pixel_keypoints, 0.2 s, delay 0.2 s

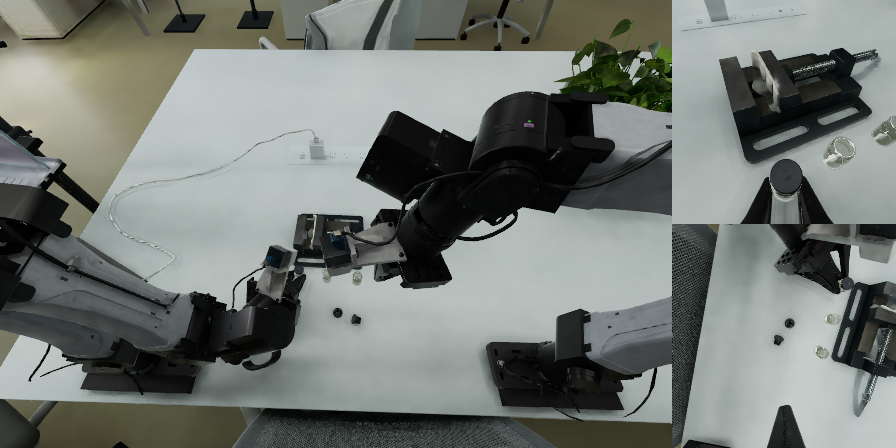R 66 74 410, -31 58 75, -21 -81 55, 0. L -78 107 572, 41 -38 82, 89 35 -29, 20. Camera 563, -1 -56 -83

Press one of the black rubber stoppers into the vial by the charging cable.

R593507501551589501547570502 L422642520465586521453578513
